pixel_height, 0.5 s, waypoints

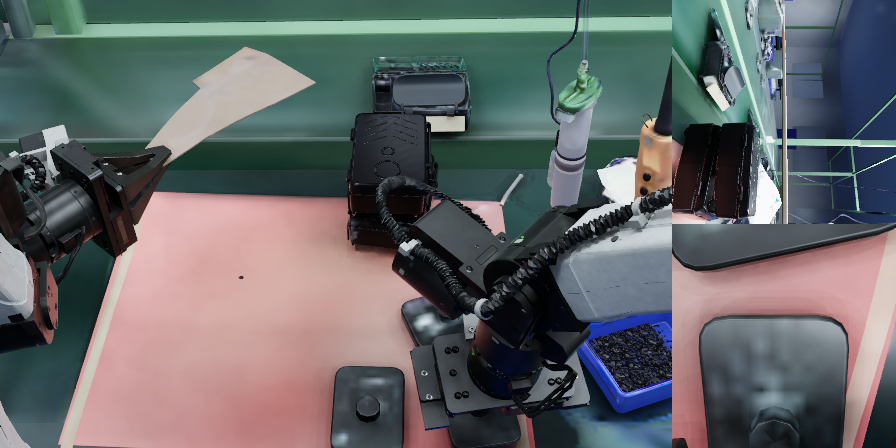R 110 671 434, -2 97 25, 99 -2 13, 89. L -193 557 642, 68 1 73, -1 -100 2, 3. Camera 704, -3 71 70, 100 4 0

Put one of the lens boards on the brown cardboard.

R479403016502500502499 L158159146500500501497
